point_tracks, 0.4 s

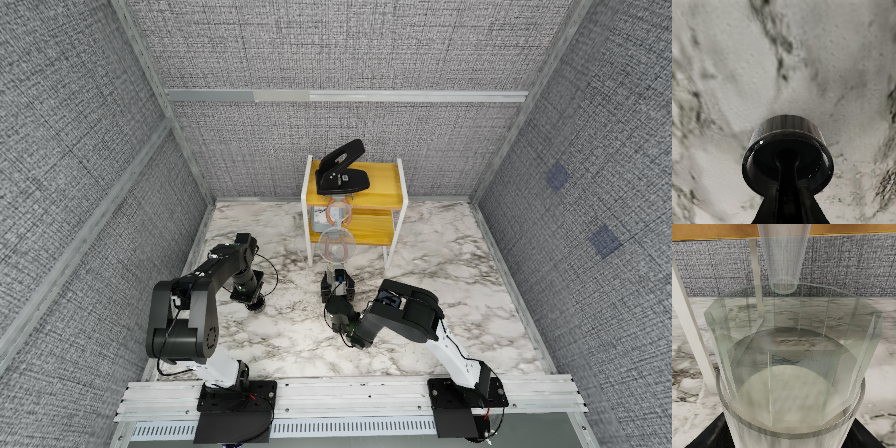R -2 169 938, -10 -69 72, 99 -4 10, 61. L -260 233 882, -1 64 77, 21 -75 63, 14. Camera 882, 1 -65 -76
0: (339.4, 306.6, 0.852)
1: (323.5, 275.1, 0.934)
2: (347.5, 273.6, 0.942)
10: (244.5, 279.1, 0.790)
11: (255.7, 292.9, 0.893)
12: (251.5, 302.8, 0.872)

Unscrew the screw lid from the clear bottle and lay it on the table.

0: (338.9, 306.7, 0.866)
1: (328.6, 276.0, 0.952)
2: (340.4, 274.8, 0.955)
10: (244.5, 279.1, 0.790)
11: (254.9, 294.9, 0.889)
12: (252.4, 300.7, 0.876)
